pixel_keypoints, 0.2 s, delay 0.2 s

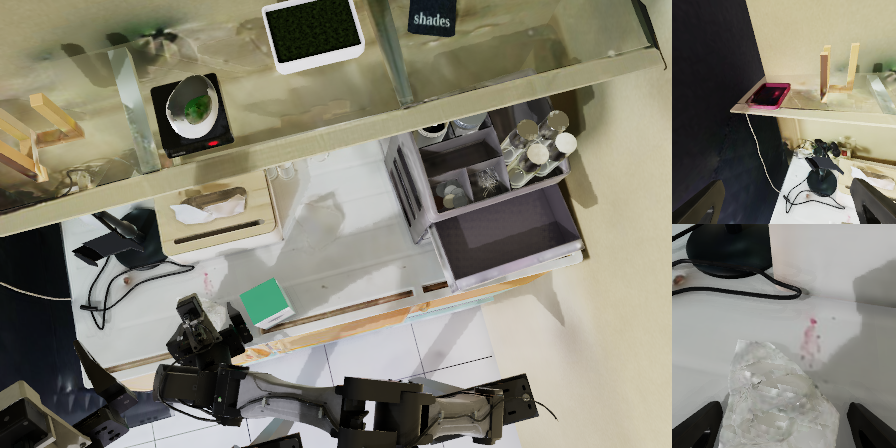R -238 174 1070, -29 -54 79, 92 -39 8, 89. L -298 155 578, -57 -73 39, 82 -50 27, 92. Camera 1096, 0 -22 -98

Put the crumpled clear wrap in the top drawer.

R380711501343660502400623501 L251877500255684500150780500
